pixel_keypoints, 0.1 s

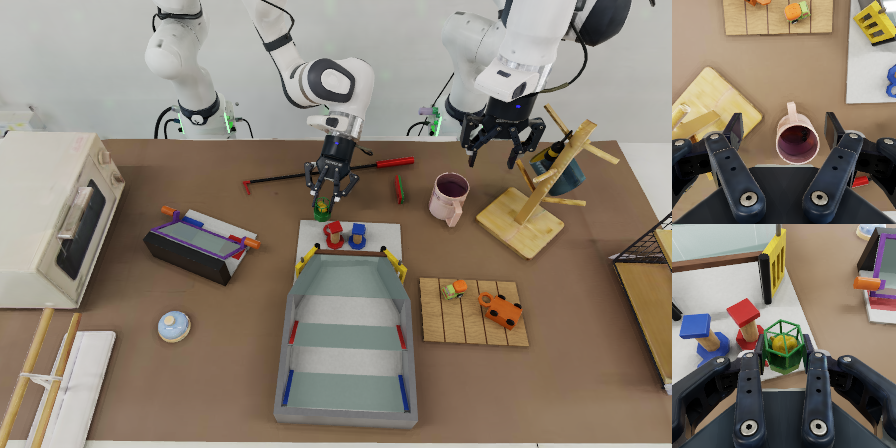R -31 -45 1021, -26 96 4, -96 -26 13, 36. L 304 -118 841, -2 72 70, -100 -6 3, 73. Camera 886, 1 -58 -82

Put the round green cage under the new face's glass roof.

R476394499468470504460467500 L672329500632409500676413500
